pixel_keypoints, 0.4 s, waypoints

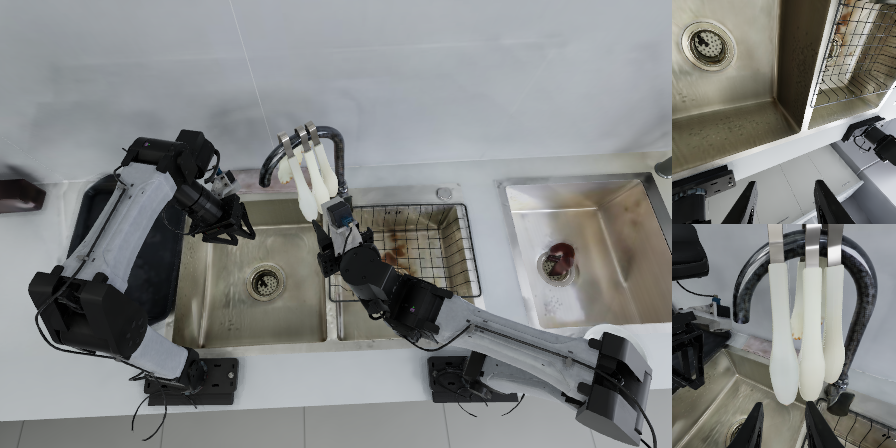R -21 -4 668, -49 -65 58, 87 -43 25, 32. L -192 27 739, 45 53 72, 89 -28 -35, 42. Camera 885, -1 -37 -93

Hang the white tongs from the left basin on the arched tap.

R523564474474497460498481463 L365470500420513498394526501
